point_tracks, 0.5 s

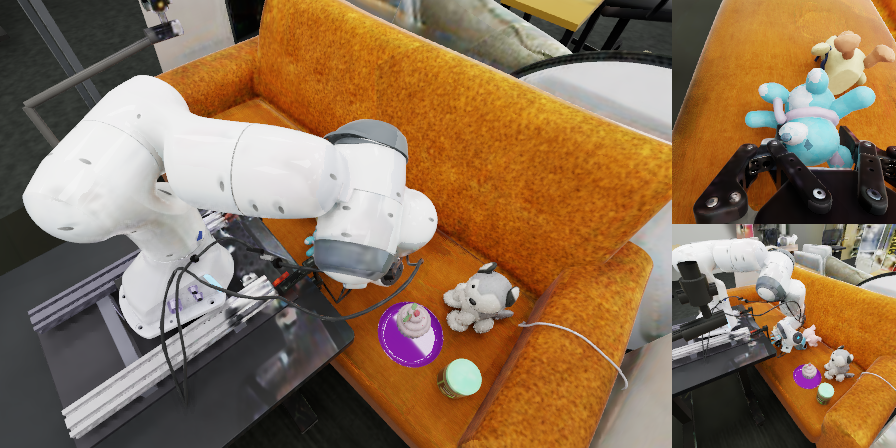R -19 59 1161, -44 -15 89, 73 -63 25, 63. Camera 1056, 0 -56 -83
0: (347.8, 251.2, 1.054)
1: (320.0, 251.6, 1.150)
2: (339.4, 234.5, 1.171)

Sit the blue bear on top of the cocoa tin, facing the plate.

0: (347.6, 249.4, 1.049)
1: (324.4, 245.7, 1.150)
2: (334.6, 236.7, 1.161)
